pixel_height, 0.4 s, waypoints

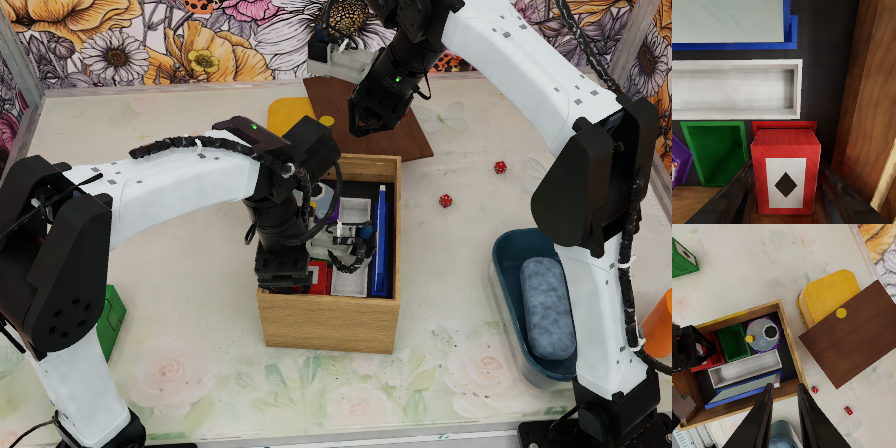R 34 584 631, -39 91 15, 36 0 93, 26. L -50 708 461, 17 99 -1, -7 0 -100, 58. Camera 813, 0 79 61, 100 0 0

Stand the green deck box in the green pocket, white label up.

R361123230500500500501 L292272128497500504499
